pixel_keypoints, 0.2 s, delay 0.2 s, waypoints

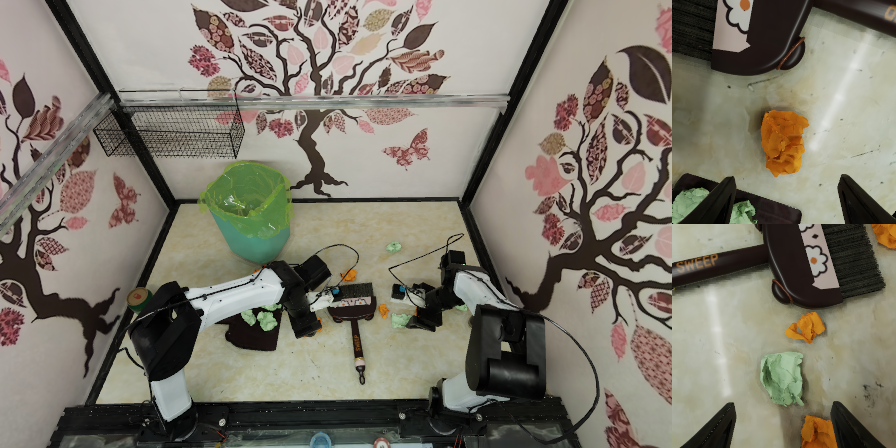R 208 250 879, -47 50 72, 16 -76 63, 70. L -81 265 866, 13 61 79, 35 71 -61, 74. Camera 901, 0 -65 -76

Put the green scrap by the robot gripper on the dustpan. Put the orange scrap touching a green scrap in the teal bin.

R597621535568665529569617533 L463625534478670537468629528
